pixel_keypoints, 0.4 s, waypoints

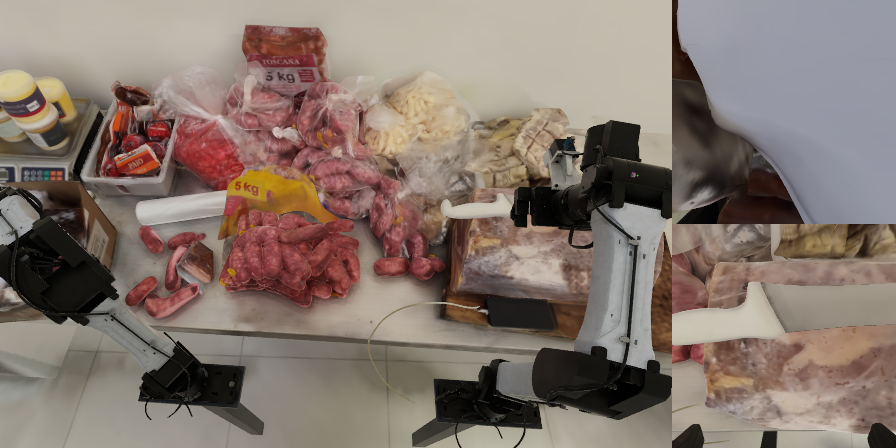R 375 -16 733, 3 12 99, 100 6 -4, 94. L -638 123 869, -34 67 66, -30 -74 60, 74. Camera 914, 0 -54 -84

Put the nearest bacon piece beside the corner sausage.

R740470500674484500733490500 L202534507214562505208611510
